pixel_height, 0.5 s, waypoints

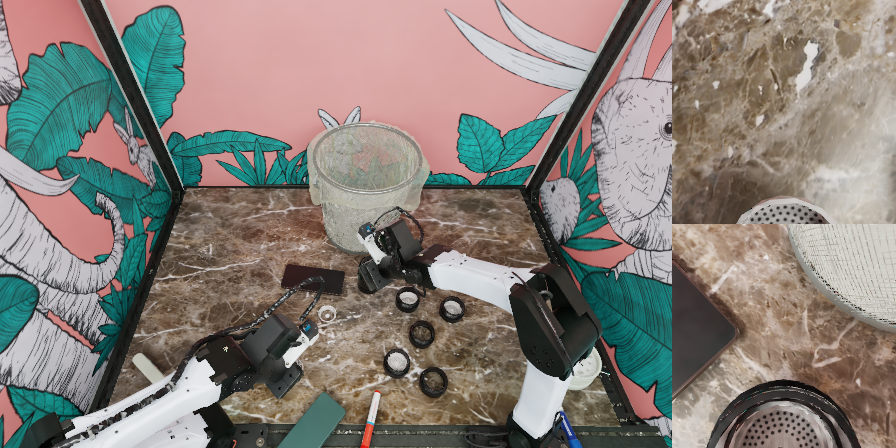R 92 800 521, -35 80 49, 81 0 58, 68. L -96 820 279, 30 91 28, 69 0 -72, 43. Camera 890, 0 77 64, 100 0 0

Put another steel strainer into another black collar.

R382265129496485495496 L291369070500500500457
